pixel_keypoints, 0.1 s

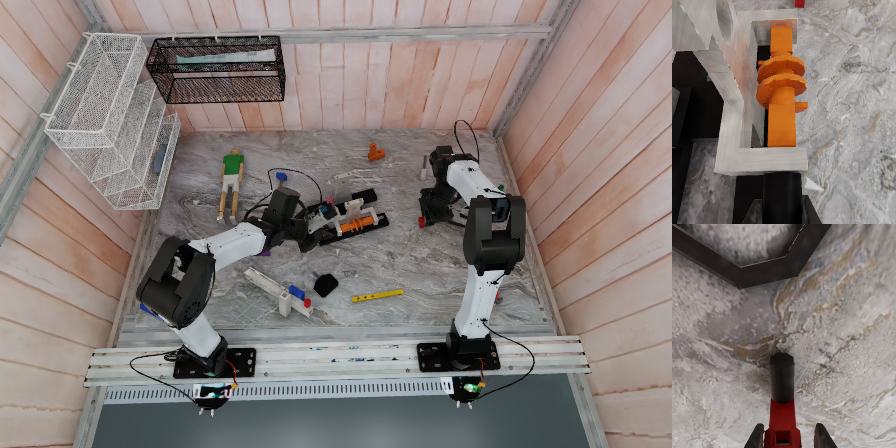R 269 -14 1062, -9 51 85, 18 85 -49, 28. L -23 24 997, 73 8 68, 30 85 -43, 20. Camera 966, -1 -49 -87

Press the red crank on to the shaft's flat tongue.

R610456505585483494589500499 L457508500493517504491509496
